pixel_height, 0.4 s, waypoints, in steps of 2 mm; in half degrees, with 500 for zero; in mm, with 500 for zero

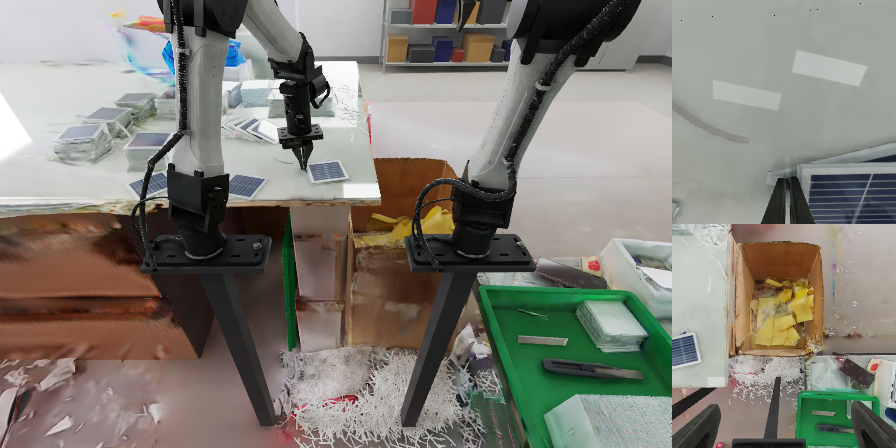R 273 101 686, 0 88 47, 100 -1 2, 92. L -84 410 724, 2 100 -1, 98 -2 22, 4. Camera 1205, 0 64 77, 100 0 0

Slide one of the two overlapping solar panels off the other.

R487024552500500500501 L303167395499500500515
